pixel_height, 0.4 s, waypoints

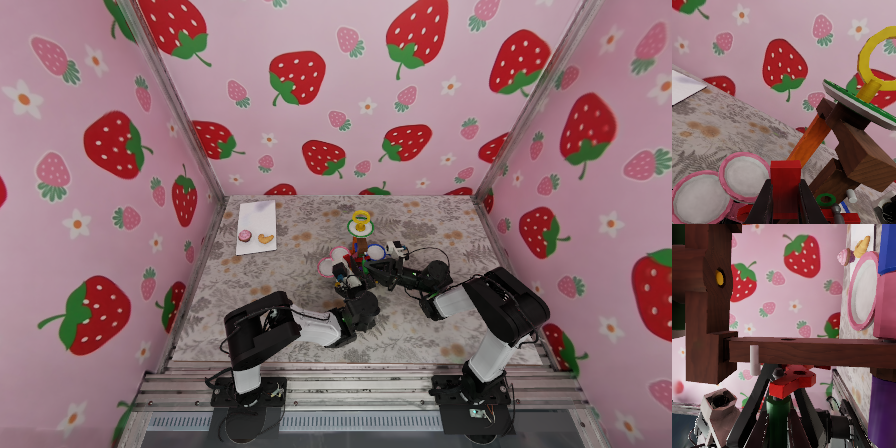R 91 699 406, -96 -11 24, -12 99 0, 13. L 35 692 418, -17 0 99, 89 -44 15, 17. Camera 886, -1 78 63, 100 1 0

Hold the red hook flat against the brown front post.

R369270188500499500487 L352261196501503498483
